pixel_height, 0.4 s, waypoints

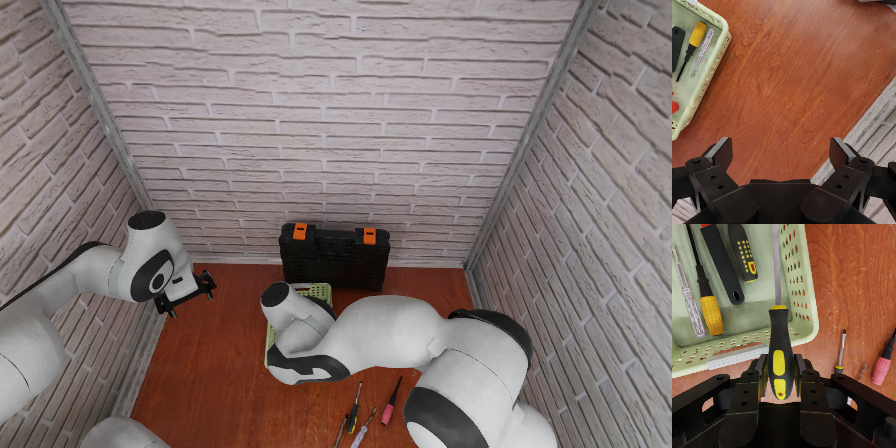R -56 1003 434, 21 98 0, 97 -21 -14, 22. L -370 843 497, 0 100 0, -83 0 -56, 85. Camera 1157, 1 73 69, 100 -1 0

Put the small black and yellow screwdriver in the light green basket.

R314344109496495493478 L192306314500500500500
